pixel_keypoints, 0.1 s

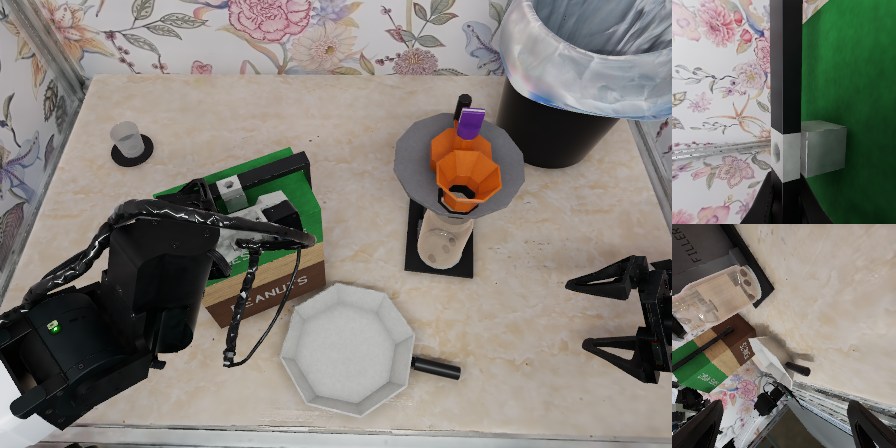R 319 117 606, -71 7 70, 37 88 29, 92. L -152 -34 531, -4 -64 77, 16 75 64, 16. Camera 710, -2 -51 -86

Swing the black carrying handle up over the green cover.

R860648500739579499758692501 L341567494368468493359436498
